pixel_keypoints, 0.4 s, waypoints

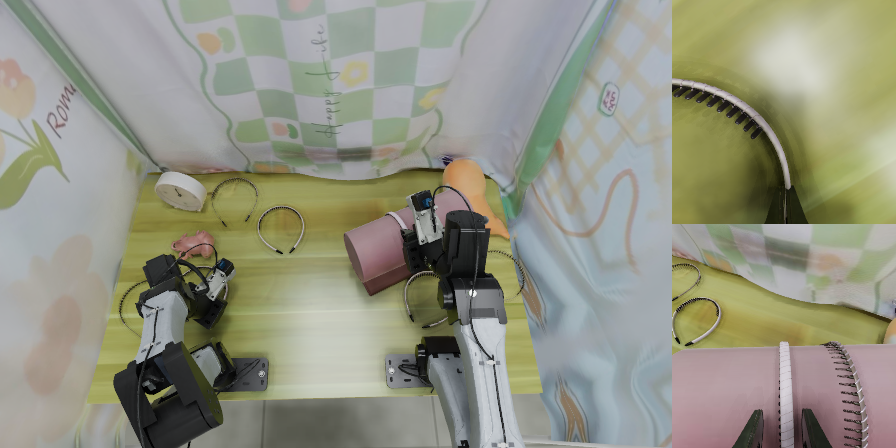R 150 15 805, -31 -38 87, 92 -35 17, 26. L -285 197 962, 18 21 96, 86 45 -26, 3. Camera 954, -2 -45 -89

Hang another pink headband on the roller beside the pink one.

R601530325537500324568492359 L356616447389614455384608453
